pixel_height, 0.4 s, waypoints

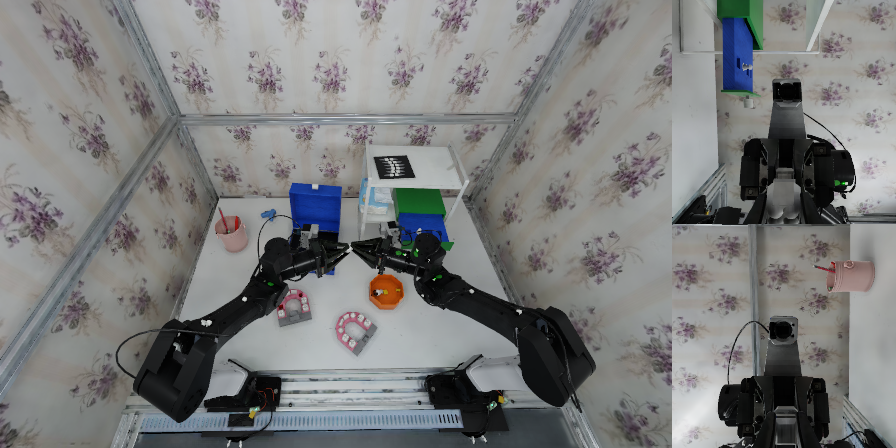R 63 609 420, -93 4 36, 3 100 -2, 13. L 31 610 412, 93 0 37, 0 -100 1, 19. Camera 882, 1 77 63, 100 -1 0

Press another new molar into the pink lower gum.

R356246273501500500517 L344250270501500500495
